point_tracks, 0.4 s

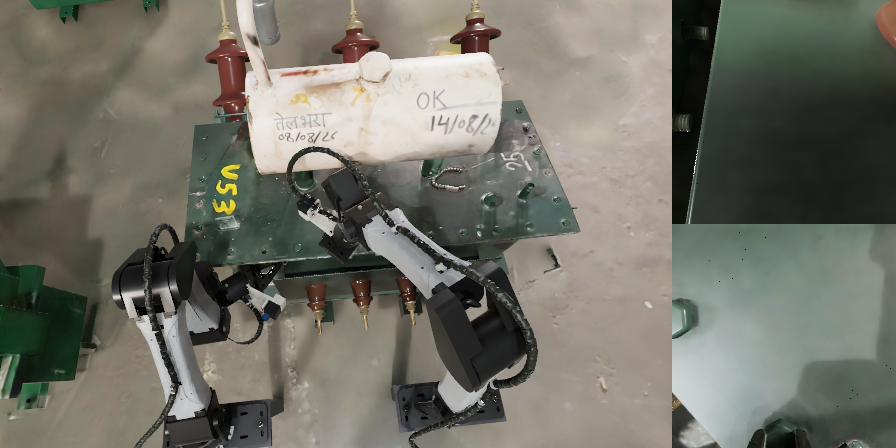R -6 41 838, -31 24 92, 57 -73 38, 15. L -139 94 914, 79 -45 41, -6 62 78, 6. Camera 803, -1 -38 -92
0: (352.1, 230.4, 0.727)
1: (328.6, 248.7, 0.831)
2: (337.8, 236.5, 0.845)
10: (232.3, 289.4, 0.865)
11: (278.1, 266.1, 0.924)
12: (277.4, 260.3, 0.904)

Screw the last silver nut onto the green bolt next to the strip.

0: (352.1, 230.4, 0.727)
1: (326.6, 251.3, 0.829)
2: (339.7, 234.0, 0.847)
10: (232.3, 289.4, 0.865)
11: (278.0, 265.5, 0.922)
12: (277.5, 261.0, 0.906)
